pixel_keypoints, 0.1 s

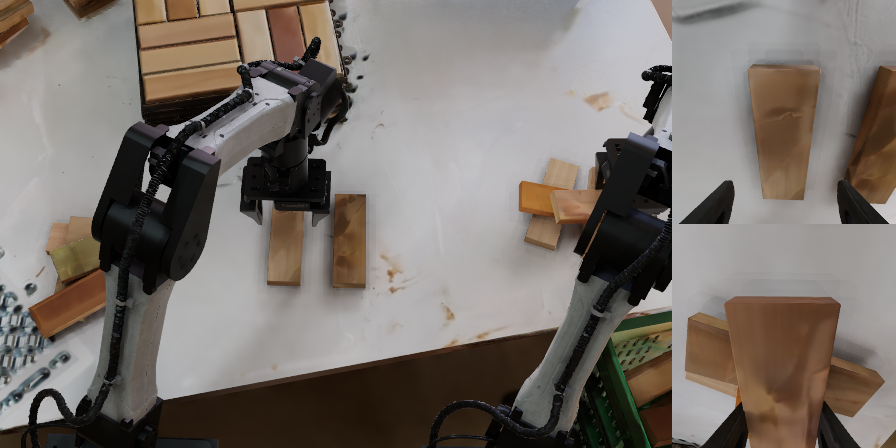R 370 -28 1236, -19 42 89, 11 91 -41, 44. L -66 -10 1230, -2 57 82, 100 3 0, 69. Camera 1112, 0 -51 -86

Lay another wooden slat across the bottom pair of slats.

R795385470750450463756469477 L430383443467475448396463449
